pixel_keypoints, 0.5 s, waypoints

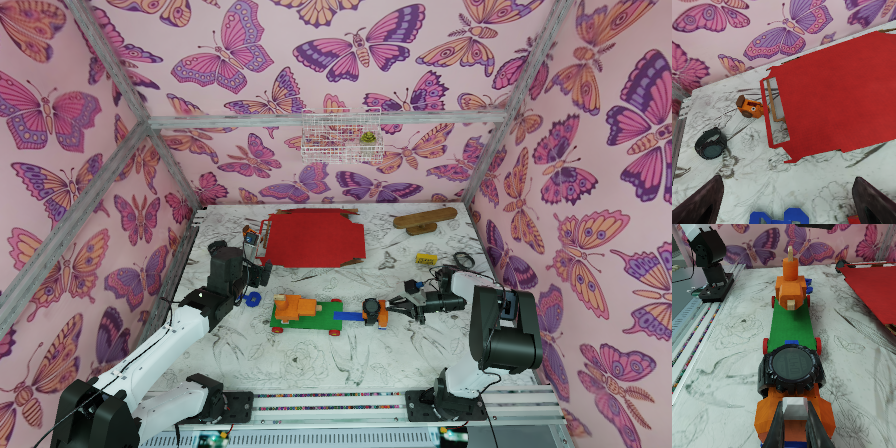R 154 233 818, -95 17 28, 5 -77 64, 15. L -241 100 834, 7 -32 94, 95 31 4, 91. Camera 906, -1 -63 -77

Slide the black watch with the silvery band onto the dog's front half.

R597616499554628502553615495 L390567656409530636370542610
